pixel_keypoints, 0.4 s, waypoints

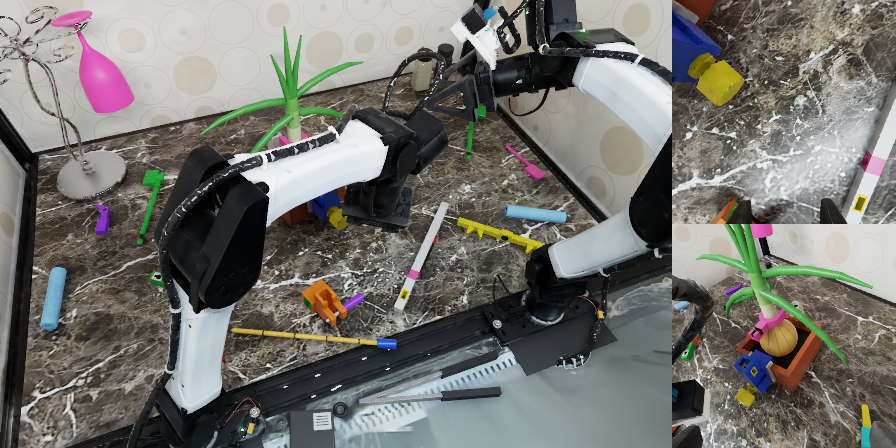R 173 -221 754, -89 8 46, 32 -61 72, 94. L 61 -2 771, -4 38 92, 98 19 -4, 38. Camera 730, 0 -62 -78

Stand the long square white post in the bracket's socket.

R691283479608325457617309488 L575474533582543508548527521
